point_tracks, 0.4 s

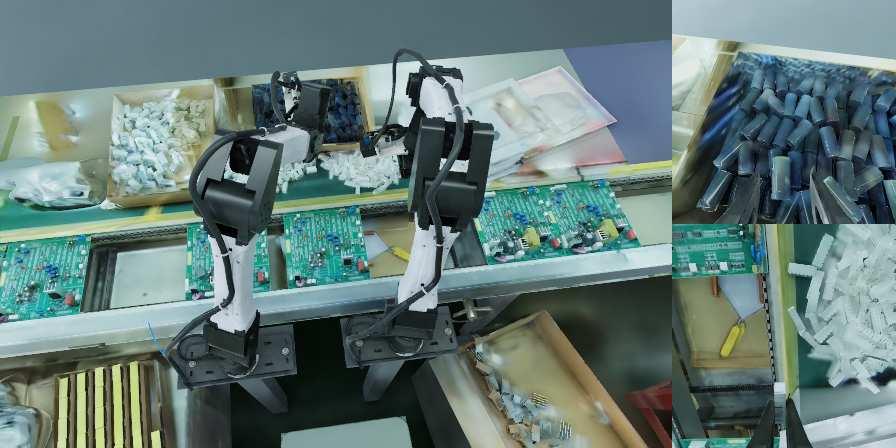R 151 -113 946, -14 51 85, -6 -86 50, 6. L -99 -246 1016, -25 -40 88, 95 -26 15, 34. Camera 1106, 1 -49 -87
0: (421.5, 135.3, 0.844)
1: (405.6, 177.4, 0.939)
2: (403.9, 167.8, 0.953)
10: (303.5, 130.7, 0.910)
11: (305.1, 117.3, 1.020)
12: (283.0, 122.6, 1.012)

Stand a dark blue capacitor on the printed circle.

0: (421.5, 135.4, 0.844)
1: (405.4, 176.2, 0.941)
2: (404.1, 168.9, 0.951)
10: (303.6, 138.0, 0.924)
11: (304.7, 126.1, 1.036)
12: (283.1, 131.1, 1.027)
